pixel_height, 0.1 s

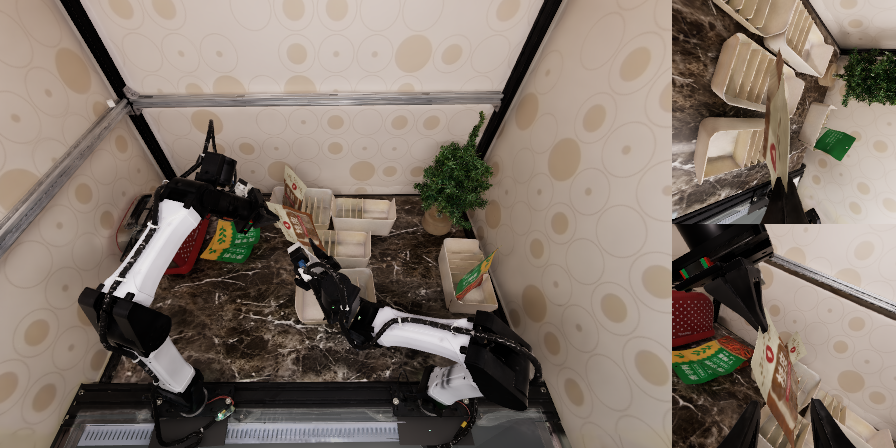R -75 598 411, -44 -2 90, 83 -39 40, 37. L -161 586 495, 65 70 30, 63 -72 30, 0. Camera 889, 0 78 63, 100 0 0

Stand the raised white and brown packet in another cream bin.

R295245278488509481499 L274218303500500500500
